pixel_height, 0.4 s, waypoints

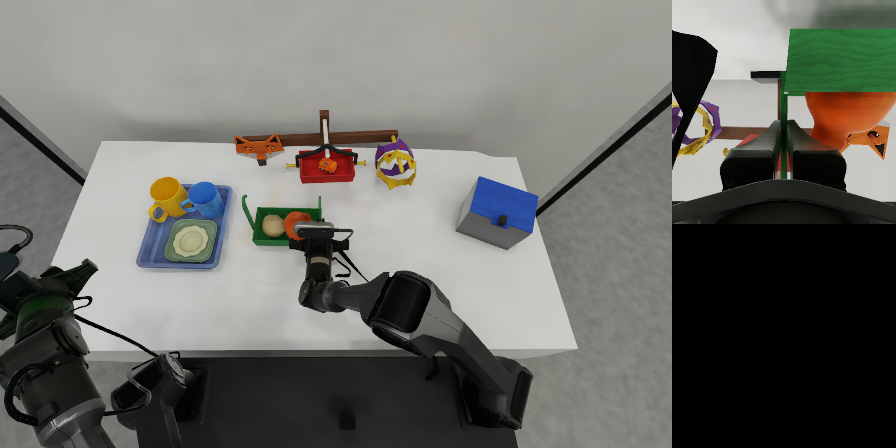R -25 752 385, 2 35 94, -100 1 2, 6. L -464 527 166, -63 53 57, -68 -1 -74, 21. Camera 859, 2 89 46, 100 -2 0

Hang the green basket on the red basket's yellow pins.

R329215125502498501494 L047278331500500500499
